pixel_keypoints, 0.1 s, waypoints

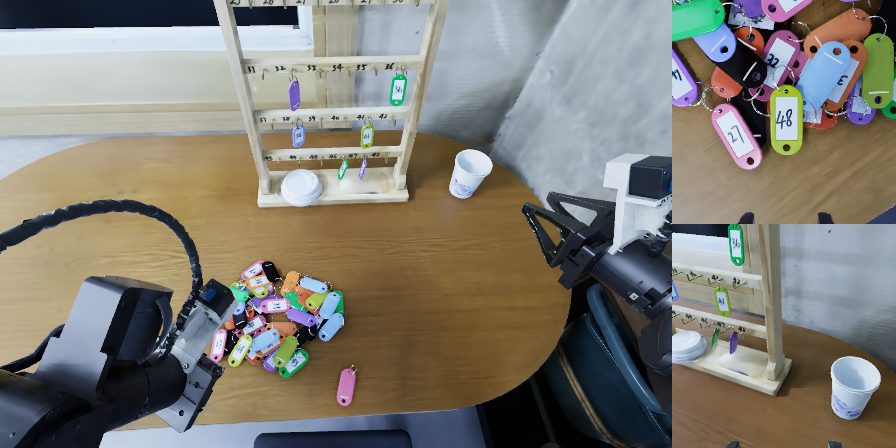R 257 -21 416, -44 -63 64, 90 -35 26, 38. L -169 188 445, 19 24 95, 87 41 -28, 29. Camera 548, 1 -56 -83

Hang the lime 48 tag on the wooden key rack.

R805580501688487498725462501 L306737499388723500357692501
